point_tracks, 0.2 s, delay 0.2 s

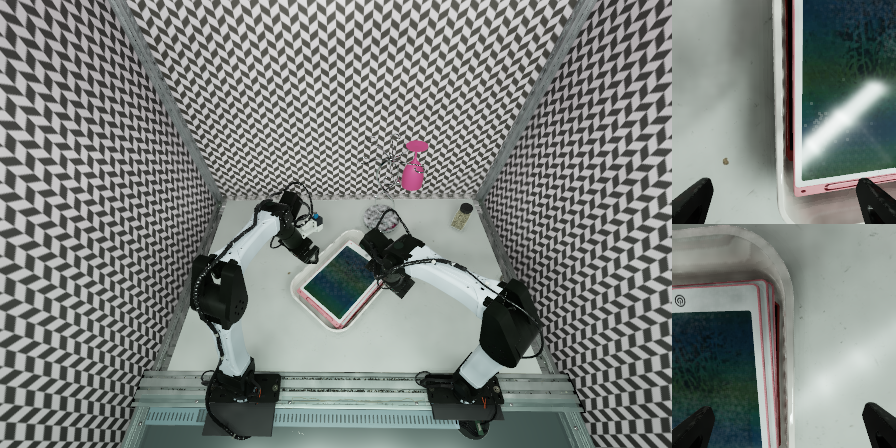R 160 169 851, 9 39 92, 73 60 -33, 90. L -99 99 909, 31 55 78, 71 41 -57, 91. Camera 907, -2 -62 -78
0: (391.4, 269.4, 0.741)
1: (374.0, 267.0, 0.869)
2: (402.3, 290.9, 0.833)
10: (289.9, 235.2, 0.816)
11: (317.2, 262.1, 0.877)
12: (295.5, 246.3, 0.941)

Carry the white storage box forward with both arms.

0: (392.2, 268.4, 0.732)
1: (374.3, 264.9, 0.861)
2: (402.8, 289.6, 0.826)
10: (289.7, 235.0, 0.815)
11: (317.1, 262.0, 0.876)
12: (295.3, 246.1, 0.940)
